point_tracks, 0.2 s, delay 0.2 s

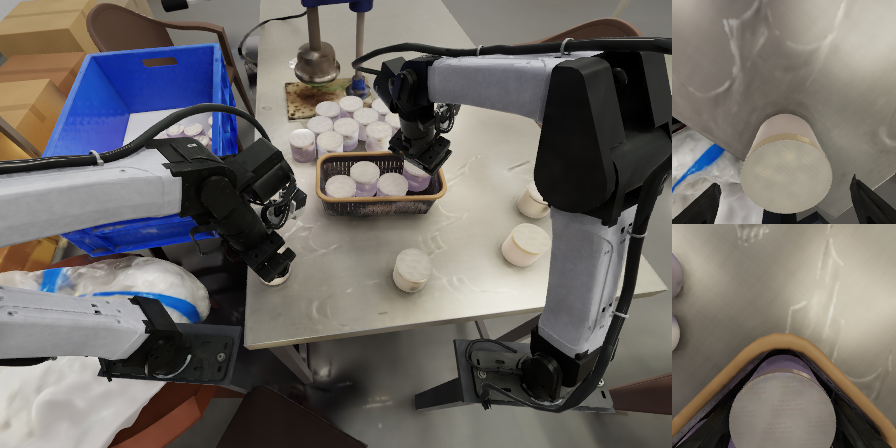R 183 -131 660, 29 29 91, 72 56 -41, 66. L -129 57 552, 11 46 88, 73 56 -39, 91. Camera 562, -3 -55 -83
0: (417.0, 132.6, 0.551)
1: (403.8, 154.7, 0.677)
2: (436.6, 173.7, 0.642)
10: (239.8, 225.2, 0.447)
11: (285.8, 274.6, 0.530)
12: (246.8, 237.8, 0.574)

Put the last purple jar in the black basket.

0: (415.2, 138.4, 0.562)
1: (404.1, 160.0, 0.687)
2: (432.5, 176.8, 0.656)
10: (242.3, 229.8, 0.456)
11: (286.1, 278.9, 0.539)
12: (248.2, 242.4, 0.583)
